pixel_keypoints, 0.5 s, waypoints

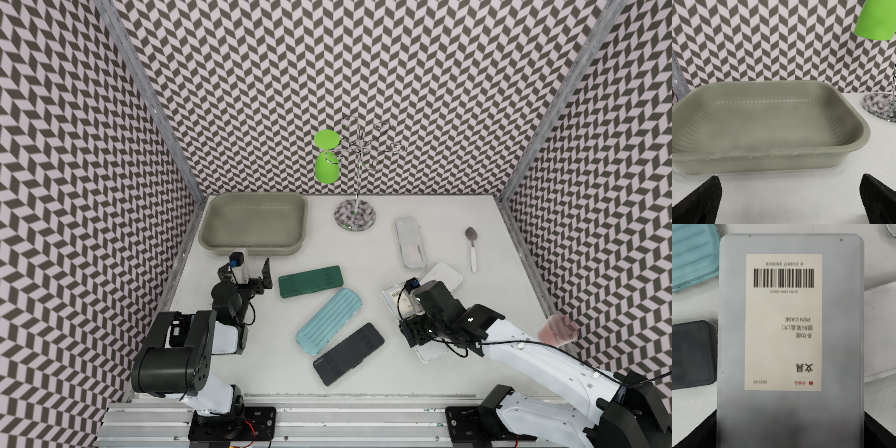R 207 258 840, -23 24 94, 89 -34 30, 77. L -242 108 916, 7 -68 73, 100 3 -6, 93. Camera 897, 0 -63 -77

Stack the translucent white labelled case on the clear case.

R601595545572600553590590531 L404609500
